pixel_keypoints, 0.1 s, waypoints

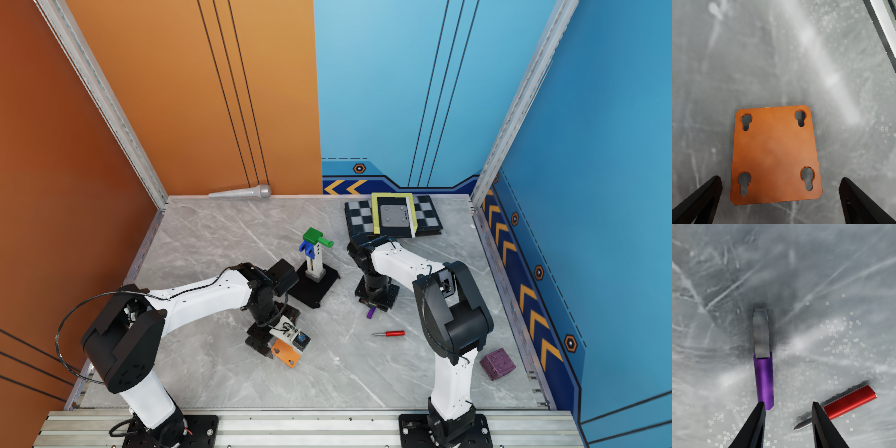R 115 229 920, 11 67 73, 89 26 -38, 32. L -140 296 848, 19 76 62, -55 61 -57, 85. Camera 896, 0 -64 -77

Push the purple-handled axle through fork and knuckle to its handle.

R538593474535612492555624485 L436634470428693492455638495
